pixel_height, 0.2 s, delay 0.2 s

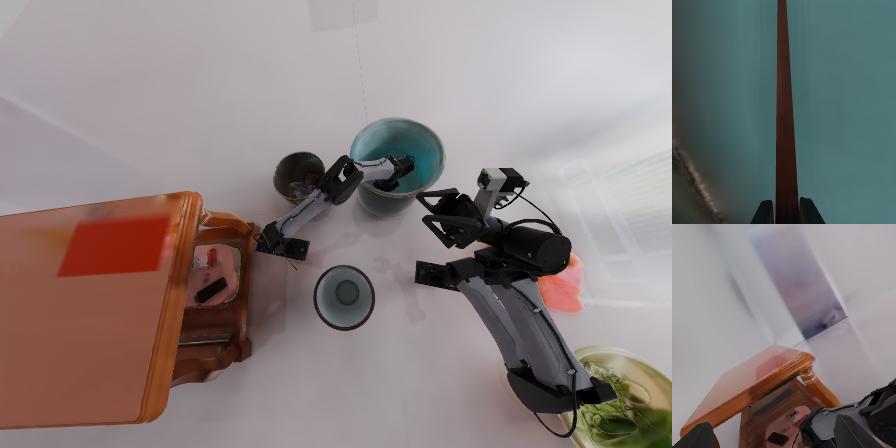R 142 355 140, -91 -32 25, 7 48 88, 65. L 151 862 439, 0 99 15, 92 -6 40, 16. Camera 916, -10 95 30, 100 10 0

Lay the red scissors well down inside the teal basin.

R427207560500500500501 L384190039508501500484
